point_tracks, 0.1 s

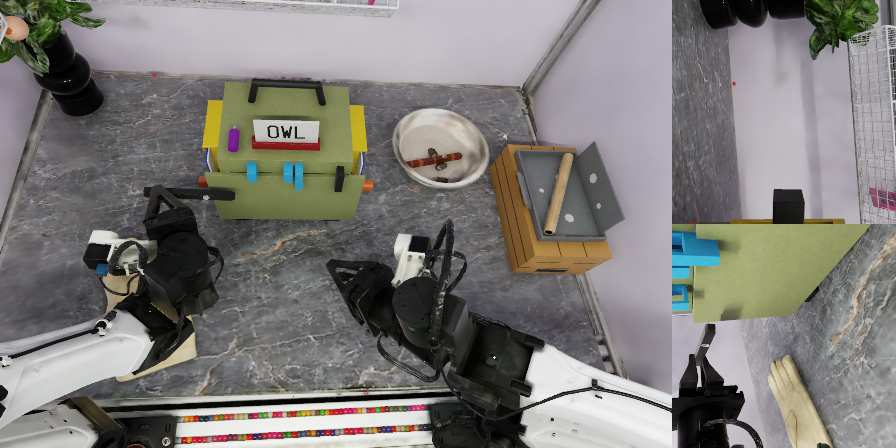R 4 73 596, -67 -40 62, 29 64 72, 30. L -271 -40 624, -46 -77 44, 17 -57 -80, 12. Camera 734, 9 -44 -89
0: (401.2, 317.4, 0.521)
1: (333.5, 263.6, 0.578)
2: (343.0, 282.2, 0.614)
10: (183.0, 260.8, 0.571)
11: (158.7, 191.3, 0.612)
12: (162.3, 204.0, 0.637)

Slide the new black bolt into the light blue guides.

0: (401.2, 317.4, 0.521)
1: (333.5, 263.6, 0.578)
2: (343.0, 282.3, 0.614)
10: (186.5, 252.0, 0.561)
11: (158.7, 182.0, 0.598)
12: (162.3, 189.3, 0.615)
